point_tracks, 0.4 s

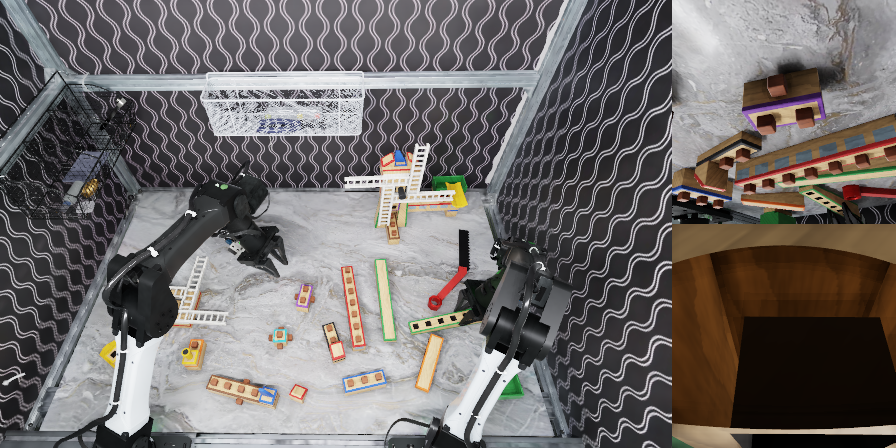R 312 229 942, -41 63 65, 17 76 -63, 31. L -137 103 910, 50 66 56, 41 -75 53, 35. Camera 914, -1 -62 -79
0: (494.5, 291.2, 0.863)
1: (457.6, 306.9, 0.958)
2: (465.4, 325.8, 0.926)
10: (247.9, 234.3, 0.843)
11: (284.6, 257.6, 0.924)
12: (273.5, 276.0, 0.896)

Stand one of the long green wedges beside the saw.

0: (494.0, 291.4, 0.869)
1: (459.8, 312.2, 0.954)
2: (462.8, 319.5, 0.942)
10: (247.8, 234.3, 0.843)
11: (284.6, 257.7, 0.924)
12: (273.5, 276.1, 0.895)
